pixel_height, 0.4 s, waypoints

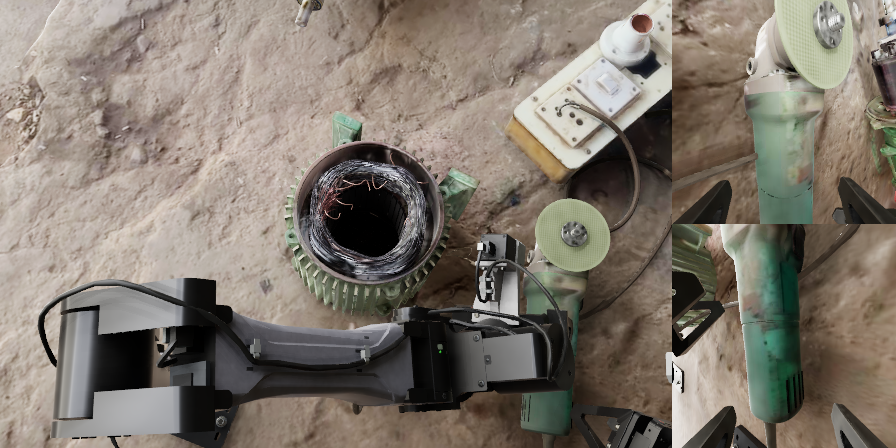R 296 740 8, -47 73 50, 78 60 -15, 70. L 224 731 110, 62 71 33, 78 -61 -16, 78. Camera 815, 0 95 30, 100 0 0

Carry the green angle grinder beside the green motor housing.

R597418079501500505499 L529331074502498499501
